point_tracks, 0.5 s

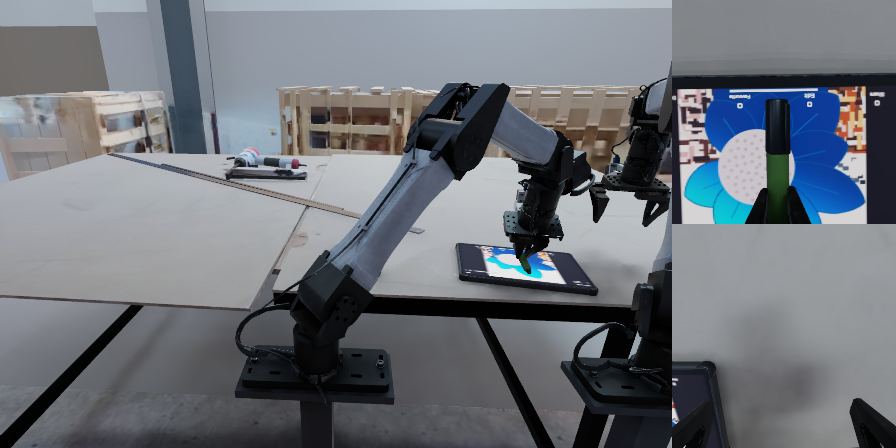R 627 -11 843, 2 88 47, 97 9 -21, 95. L 398 62 819, 9 73 68, 97 8 -22, 14. Camera 391, 0 -93 -36
0: (640.8, 166.9, 0.786)
1: (592.3, 216.6, 0.855)
2: (651.2, 221.2, 0.831)
10: (537.4, 211.0, 0.737)
11: (531.2, 254.0, 0.815)
12: (514.0, 252.3, 0.822)

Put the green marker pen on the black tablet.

0: (640.8, 166.9, 0.786)
1: (592.3, 216.5, 0.855)
2: (651.2, 221.2, 0.831)
10: (541.9, 215.7, 0.737)
11: (530.6, 256.4, 0.819)
12: (520.6, 255.3, 0.824)
